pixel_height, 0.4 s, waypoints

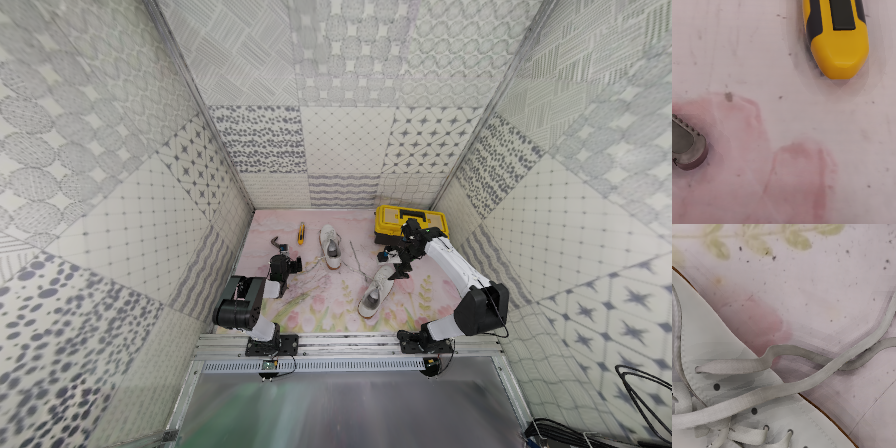R 222 731 353, -51 85 -7, -18 -3 98, 91. L -222 862 464, 3 54 84, 100 -6 0, 91. Camera 913, 1 78 63, 100 -1 0

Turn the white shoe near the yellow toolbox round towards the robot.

R382279183505439478500
